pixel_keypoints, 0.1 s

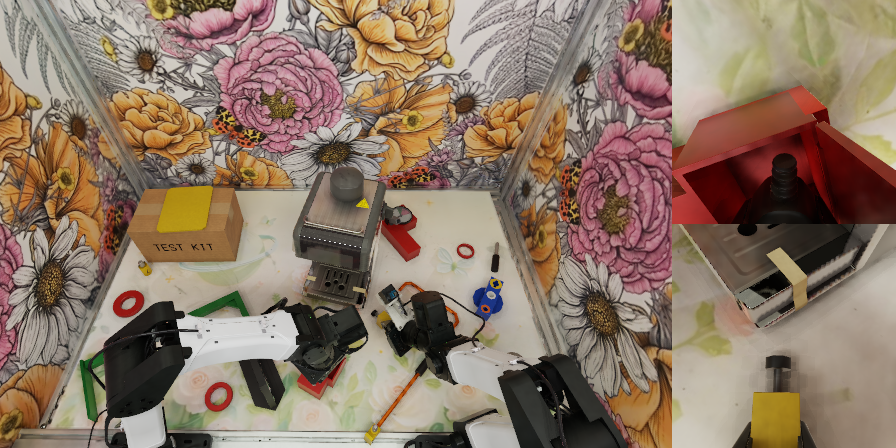R 126 236 899, -43 0 90, 79 -49 38, 22. L -21 305 829, 12 50 86, 70 -65 28, 33. Camera 883, -1 -64 -77

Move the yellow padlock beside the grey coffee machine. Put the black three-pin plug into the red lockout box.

R584668500547655502558642499 L482689500498693499483718501
